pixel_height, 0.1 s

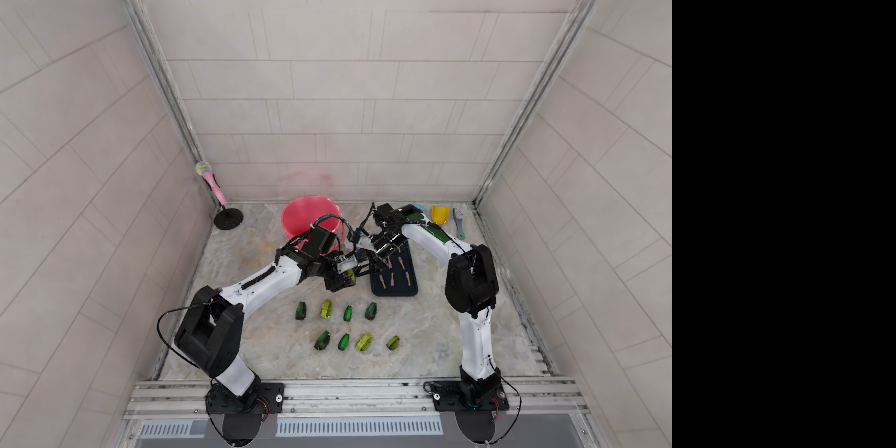R 69 742 439, -71 60 -37, 16 -38 -91, 26. L 45 749 429, 64 74 22, -20 -12 97, 60. Camera 892, 0 76 65, 100 0 0

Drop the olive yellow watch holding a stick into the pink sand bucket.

R368266146505509501501 L345277147496502503489
